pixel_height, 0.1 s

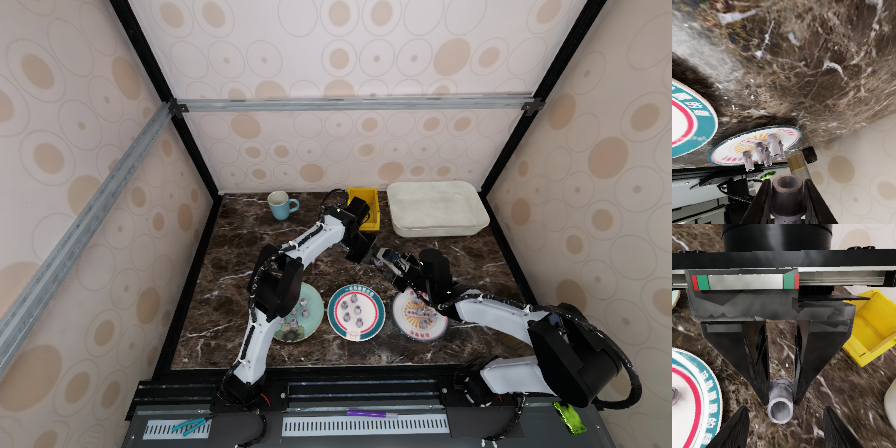R 147 746 437, -63 44 64, 56 -32 77, 48. L 125 765 457, 60 79 -11, 55 -31 77, 22. Camera 877, 0 78 62, 100 0 0

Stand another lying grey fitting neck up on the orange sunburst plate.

R384264132500500500499 L376261114501500499490
